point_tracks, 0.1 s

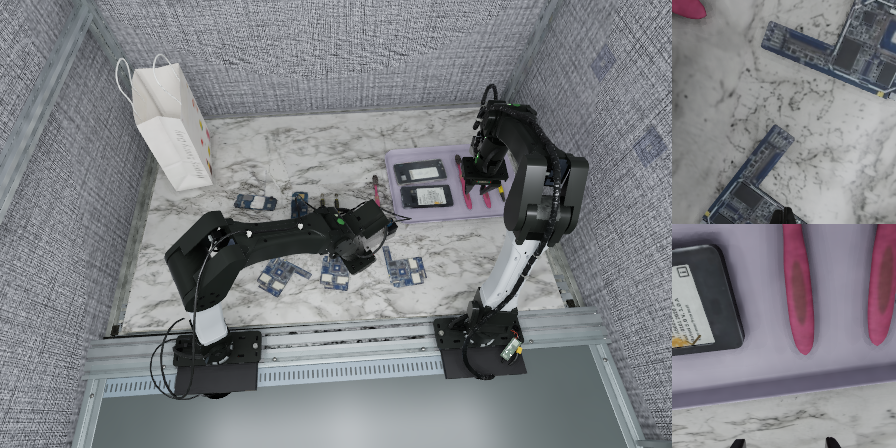R 364 -91 955, 3 52 85, 100 5 -7, 35. L 59 81 901, 27 28 92, 50 78 -39, 0. Camera 902, -2 -48 -88
0: (489.4, 158.4, 0.853)
1: (463.9, 188.9, 0.957)
2: (485.1, 189.7, 0.953)
10: (348.4, 245.7, 0.791)
11: (362.0, 260.1, 0.898)
12: (357.8, 253.5, 0.905)

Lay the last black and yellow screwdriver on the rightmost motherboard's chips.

0: (509.0, 144.9, 0.883)
1: (483.1, 178.9, 0.981)
2: (503.2, 178.3, 0.980)
10: (364.2, 267.7, 0.770)
11: (383.8, 270.8, 0.875)
12: (382.2, 262.7, 0.879)
